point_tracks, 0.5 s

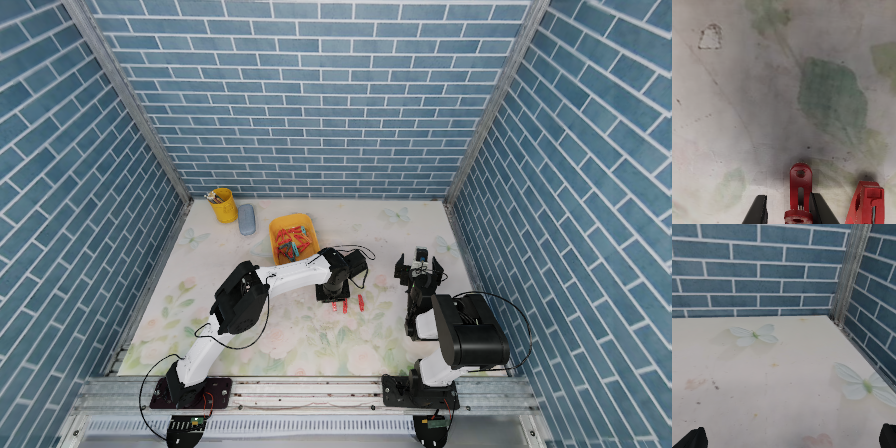R 265 113 890, 22 -65 73, 97 9 -20, 92. L -15 245 909, -4 56 83, 99 -7 10, 24. Camera 879, 1 -64 -77
0: (417.9, 289.6, 0.803)
1: (400.1, 256.9, 0.901)
2: (436.0, 261.1, 0.878)
10: (332.9, 284.7, 0.810)
11: (338.2, 297.5, 0.912)
12: (325.0, 298.8, 0.907)

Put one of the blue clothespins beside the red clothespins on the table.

0: (417.9, 289.6, 0.802)
1: (400.1, 256.9, 0.901)
2: (436.0, 261.1, 0.878)
10: (310.7, 251.1, 0.784)
11: (317.7, 268.5, 0.884)
12: (306.9, 268.2, 0.884)
